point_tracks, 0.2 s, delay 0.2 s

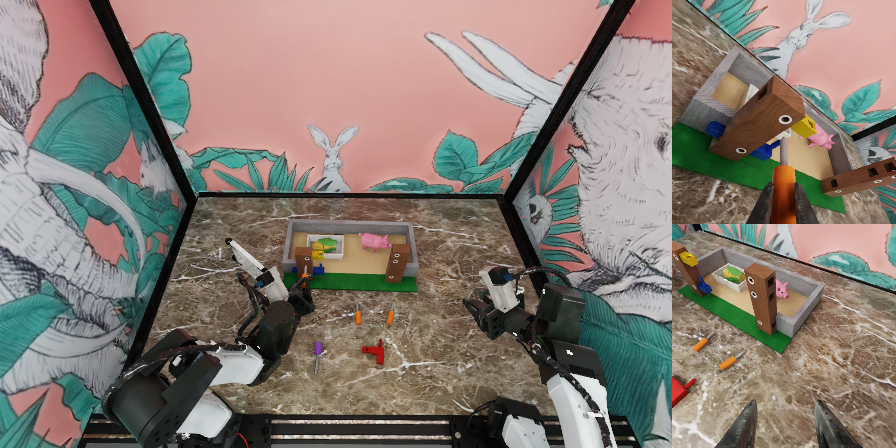R 316 171 757, -45 -25 86, 86 -39 33, 42. L -85 152 859, 24 -60 77, 71 -43 -56, 15. Camera 884, 1 -64 -77
0: (522.9, 325.1, 0.654)
1: (464.1, 305.0, 0.747)
2: (483.6, 292.2, 0.768)
10: (287.0, 320.1, 0.767)
11: (307.9, 280.1, 0.849)
12: (299.1, 284.5, 0.869)

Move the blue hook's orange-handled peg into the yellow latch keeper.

0: (522.9, 325.1, 0.654)
1: (464.0, 305.0, 0.747)
2: (483.6, 292.2, 0.768)
10: (288.1, 318.4, 0.769)
11: (307.4, 279.8, 0.855)
12: (302.4, 282.4, 0.867)
